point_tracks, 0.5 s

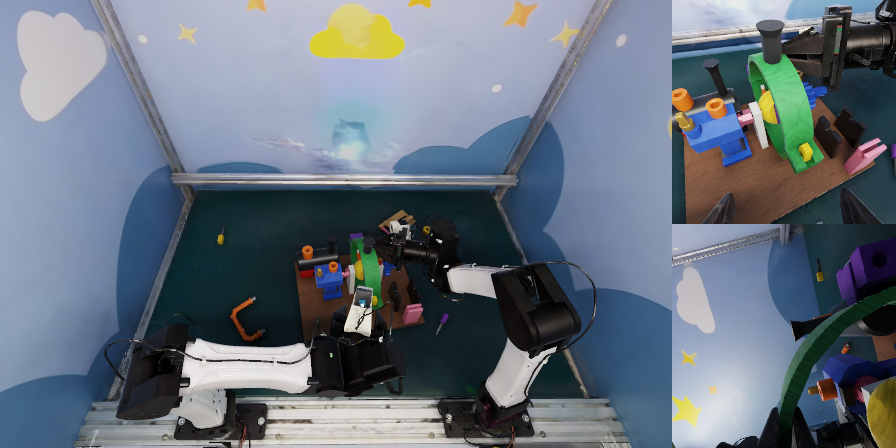R 91 54 860, -96 -15 22, 1 80 60, 9. L 56 195 727, 19 -42 89, 98 18 -12, 67. Camera 879, 2 -64 -77
0: (416.9, 252.1, 0.834)
1: (370.8, 240.2, 0.852)
2: (370.2, 248.5, 0.869)
10: (353.4, 353.1, 0.621)
11: (380.3, 315.7, 0.722)
12: (342.0, 307.6, 0.733)

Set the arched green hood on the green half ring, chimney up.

0: (416.0, 255.0, 0.844)
1: (370.4, 244.7, 0.866)
2: (370.1, 250.5, 0.878)
10: (353.5, 353.2, 0.621)
11: (380.3, 315.7, 0.722)
12: (342.0, 307.6, 0.733)
